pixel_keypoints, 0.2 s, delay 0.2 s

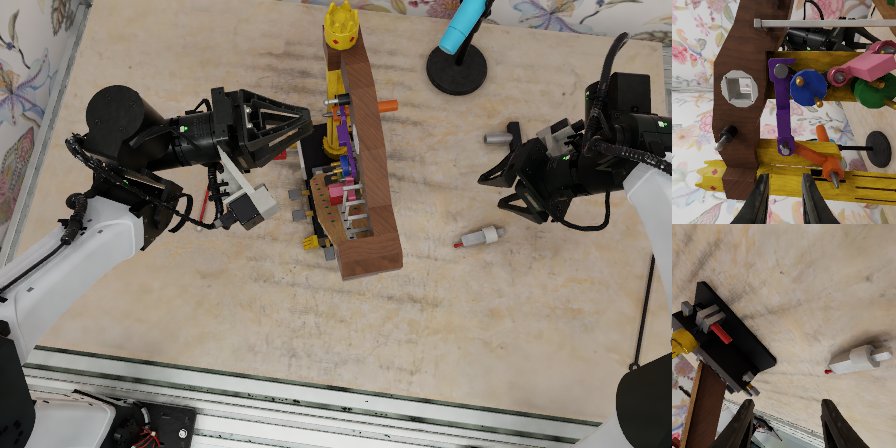R 235 -49 678, -51 10 85, 68 65 33, 47. L -40 -118 532, 99 -16 -1, 5 25 97, 23. Camera 764, -1 -25 -97

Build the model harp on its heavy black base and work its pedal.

R738435525656440540680502509 L364373500468359496463336504
